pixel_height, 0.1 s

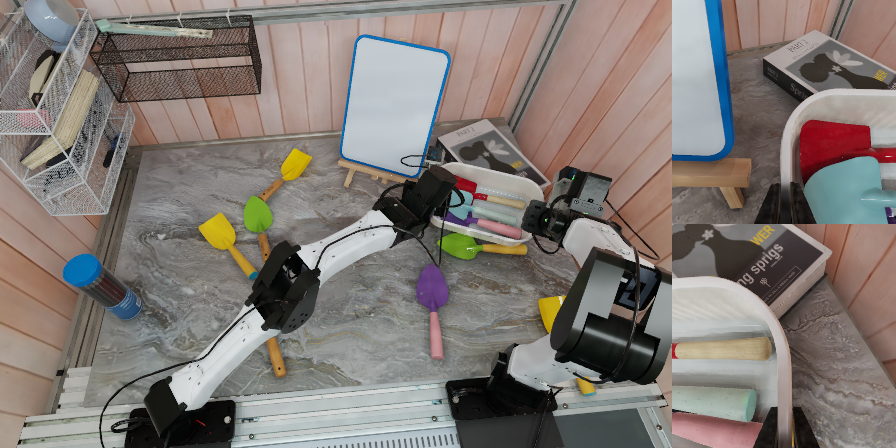R 429 738 494, 12 75 65, 94 12 -31, 7. L 208 729 580, 37 48 80, 93 -11 -36, 7. Camera 846, -2 84 55, 100 2 0

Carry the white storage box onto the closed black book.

R538205127509497498493 L434176140509498495493
